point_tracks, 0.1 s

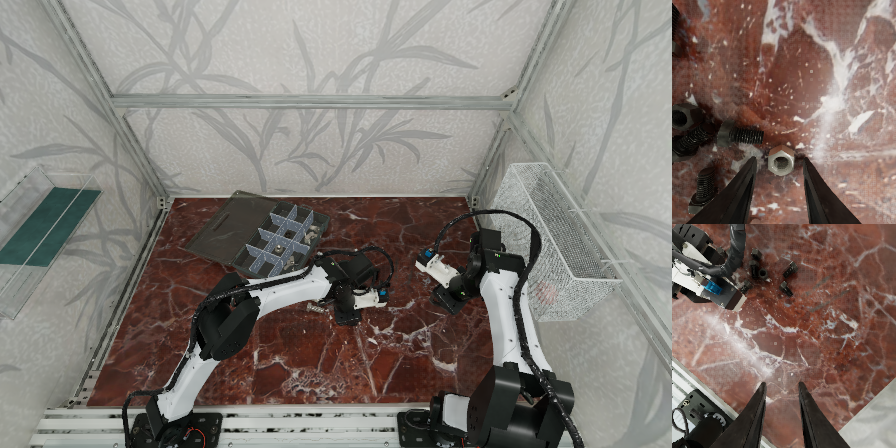R 248 178 805, -26 39 88, 72 -53 45, 31. L 46 256 923, 26 59 77, 15 76 -63, 44. Camera 888, 0 -64 -77
0: (467.6, 285.9, 0.699)
1: (431.2, 303.3, 0.794)
2: (443.2, 290.2, 0.817)
10: (341.8, 297.2, 0.831)
11: (354.3, 326.0, 0.902)
12: (350.3, 304.6, 0.943)

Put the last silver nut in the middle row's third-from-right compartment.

0: (467.6, 285.8, 0.699)
1: (431.2, 303.3, 0.794)
2: (443.2, 290.1, 0.817)
10: (342.6, 297.0, 0.832)
11: (355.5, 326.2, 0.902)
12: (351.7, 304.4, 0.944)
